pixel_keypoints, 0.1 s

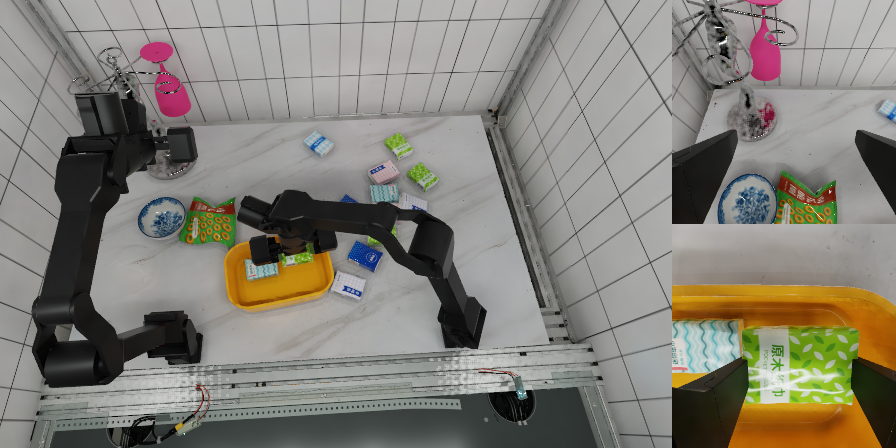R -96 69 904, -4 34 94, 97 -20 12, 63. L -354 -167 751, -6 -41 91, 100 -6 4, 86. Camera 893, 0 -47 -88

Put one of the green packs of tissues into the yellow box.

R458528531445555528476545527 L296396500
